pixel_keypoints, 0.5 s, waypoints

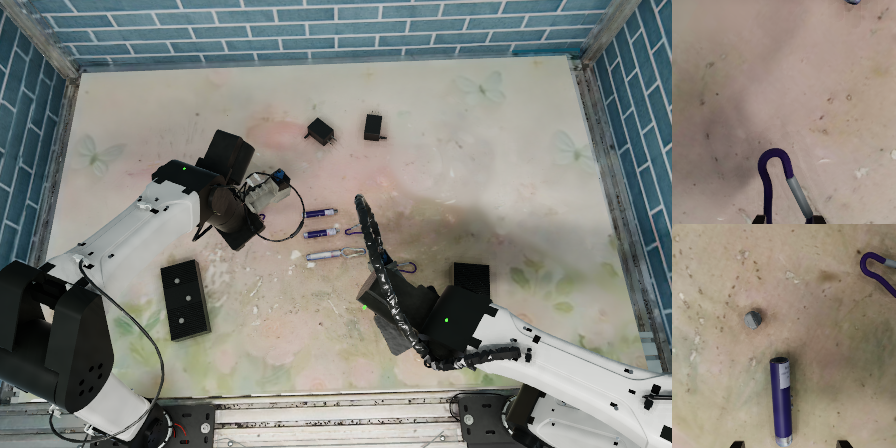R 106 153 750, -10 13 99, 88 -46 15, 40. L -161 7 825, 13 23 96, 63 73 -26, 20. Camera 828, -2 -34 -94

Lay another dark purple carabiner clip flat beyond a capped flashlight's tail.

R584646500547651500580623500 L470432503485478501483464497
